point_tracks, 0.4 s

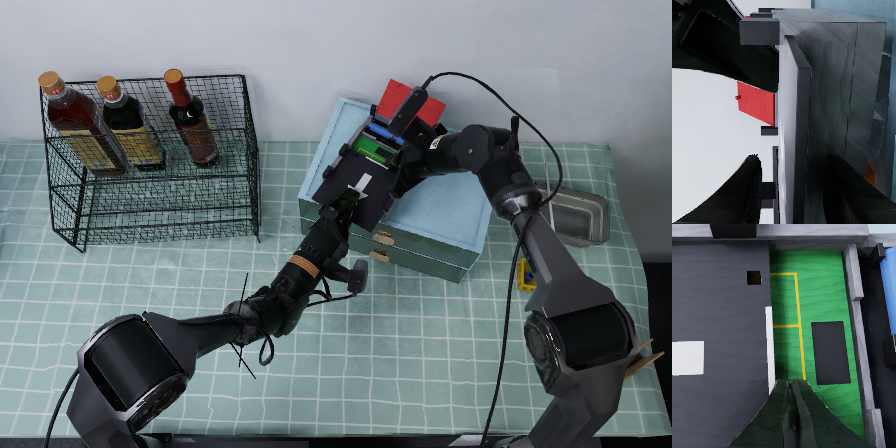R 96 -101 852, -45 0 89, 57 -77 28, 0. L 25 -36 833, 51 -76 41, -3 46 89, 25. Camera 937, 1 -43 -90
0: (436.9, 155.7, 0.745)
1: (389.3, 168.6, 0.850)
2: (395.7, 159.9, 0.855)
10: (312.7, 259.0, 0.783)
11: (350.2, 208.7, 0.852)
12: (351.9, 195.1, 0.813)

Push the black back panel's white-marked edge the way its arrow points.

0: (433.7, 159.4, 0.756)
1: (388.5, 174.3, 0.861)
2: (394.7, 165.7, 0.867)
10: (312.7, 259.0, 0.783)
11: (350.3, 208.5, 0.852)
12: (351.9, 195.2, 0.813)
